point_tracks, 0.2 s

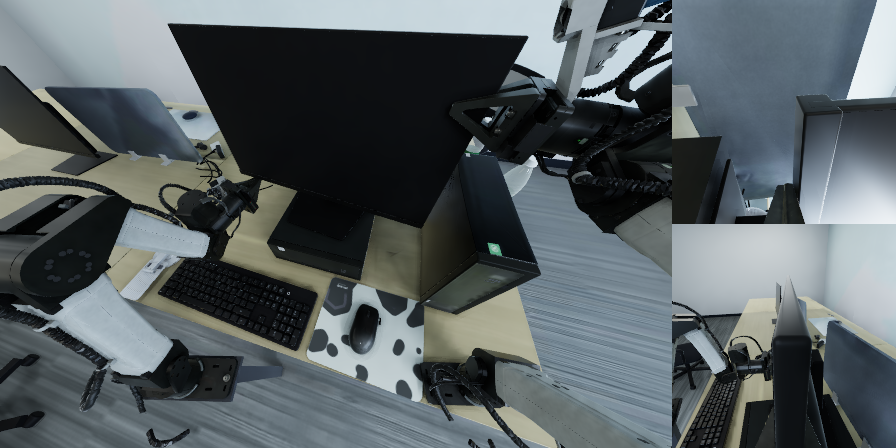R 168 -156 252, -92 -34 21, 40 -73 56, 9. L -238 -134 571, 45 -77 44, -7 -53 -85, 0. Camera 543, -3 -60 -80
0: (566.4, 128.1, 0.226)
1: (460.7, 112.0, 0.244)
2: (461.2, 103.8, 0.260)
10: (229.6, 209.0, 0.517)
11: (256.0, 177.4, 0.562)
12: (258.9, 182.2, 0.579)

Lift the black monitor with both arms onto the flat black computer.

0: (542.1, 143.7, 0.254)
1: (448.3, 126.3, 0.280)
2: (449.1, 122.4, 0.292)
10: (233.7, 216.5, 0.534)
11: (260.5, 186.5, 0.582)
12: (263.0, 191.1, 0.598)
